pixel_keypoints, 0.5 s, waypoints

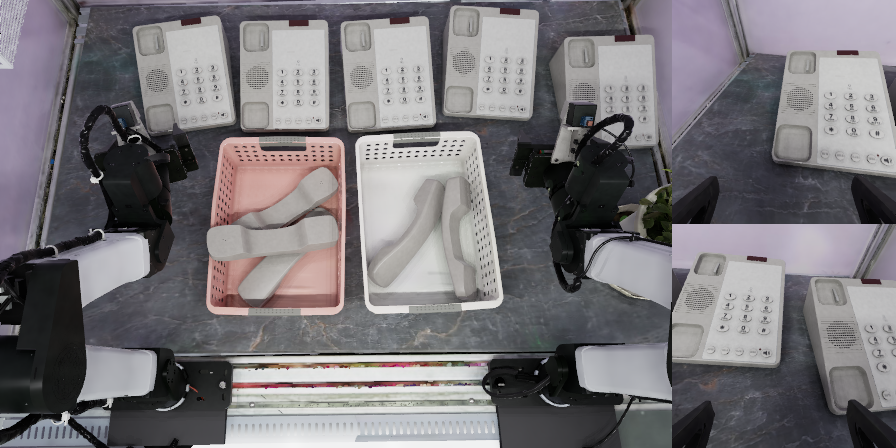R 357 -145 787, 8 -74 67, 99 2 -10, 93. L -314 -144 785, -28 -73 63, 96 -26 12, 93. Camera 796, -1 -30 -95

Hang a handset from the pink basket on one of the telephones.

R700364414634340450695303451
